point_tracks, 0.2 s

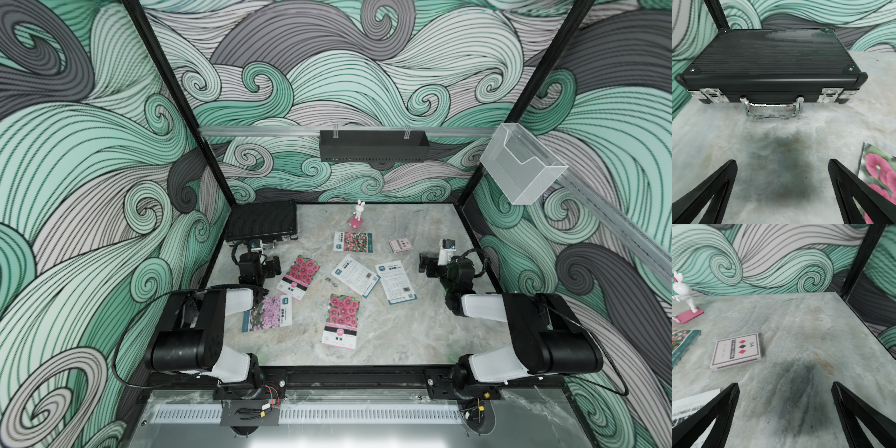R 374 123 831, 4 -43 90, 100 3 -3, 90. L -279 140 846, -13 -28 95, 99 -11 10, 90. Camera 795, 0 -64 -77
0: (447.6, 276.7, 0.723)
1: (419.7, 255.8, 0.833)
2: (449.2, 256.8, 0.830)
10: (257.3, 276.1, 0.732)
11: (278.4, 258.5, 0.852)
12: (249.2, 262.1, 0.841)

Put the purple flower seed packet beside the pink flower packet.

10: (255.5, 276.6, 0.727)
11: (276.3, 259.6, 0.847)
12: (249.4, 262.9, 0.838)
